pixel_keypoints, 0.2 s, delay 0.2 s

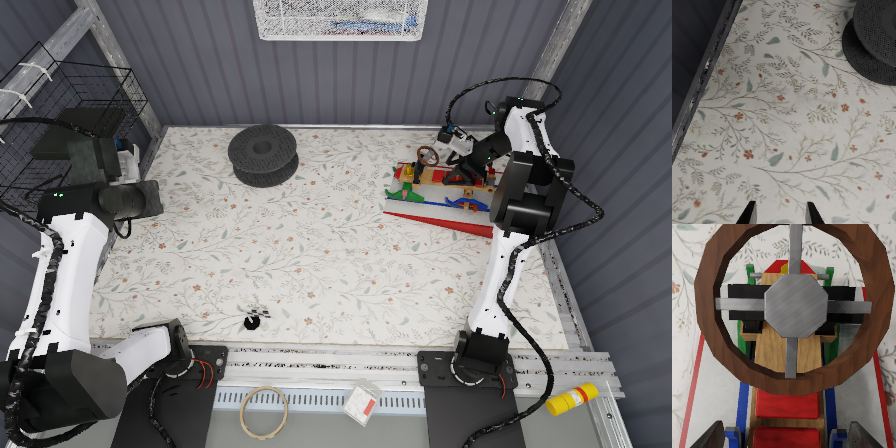R 292 -135 948, -55 32 77, 28 -80 53, 70. L -387 -49 756, -11 -9 99, 98 -16 9, 28. Camera 818, -1 -56 -83

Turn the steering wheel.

R654387494612439495616402495 L287467500328462501301467500
